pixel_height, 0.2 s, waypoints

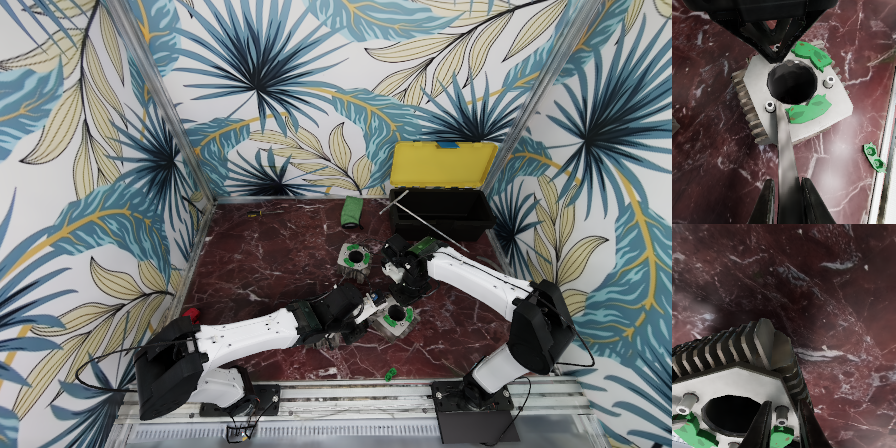R 208 773 333, 2 100 -2, 87 -1 50, 19. L 91 754 271, 64 72 26, 40 -2 -92, 17. Camera 880, 1 78 62, 100 -1 0

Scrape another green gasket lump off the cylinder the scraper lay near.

R404302105499499500501 L364322118499499502483
